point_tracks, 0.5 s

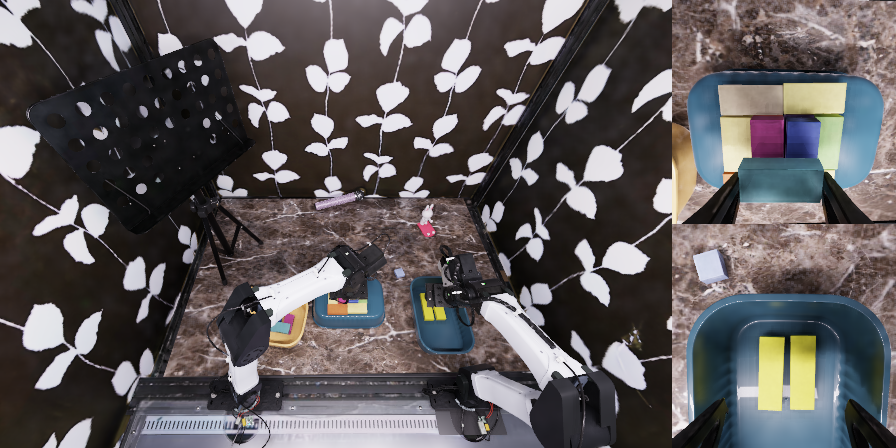R 327 229 852, -4 30 95, 100 2 4, 85. L 36 207 825, 0 43 90, 100 -1 0, 61. Camera 899, 2 -62 -78
0: (458.4, 295.2, 0.738)
1: (423.8, 296.9, 0.850)
2: (456.8, 297.2, 0.854)
10: (349.5, 283.0, 0.716)
11: (361.1, 292.0, 0.825)
12: (334.4, 292.2, 0.824)

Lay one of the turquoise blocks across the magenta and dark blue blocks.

0: (458.4, 295.3, 0.738)
1: (423.9, 296.9, 0.850)
2: (456.8, 297.3, 0.854)
10: (350.7, 283.9, 0.717)
11: (360.4, 293.2, 0.825)
12: (337.2, 293.4, 0.825)
